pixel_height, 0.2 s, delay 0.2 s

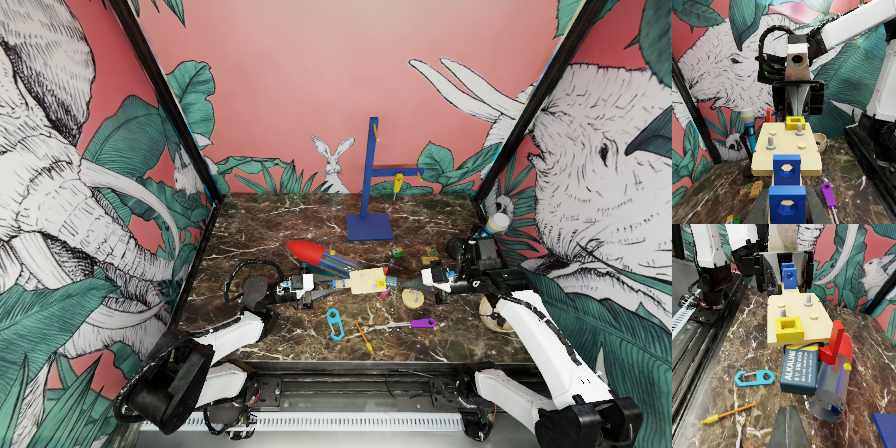R 175 623 301, -95 30 7, -2 -27 96, 0. L 2 617 301, 98 -18 5, 10 30 -95, 20. Camera 886, 0 78 62, 100 0 0

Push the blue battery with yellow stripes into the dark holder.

R408283268504520505500 L338285267499501501480
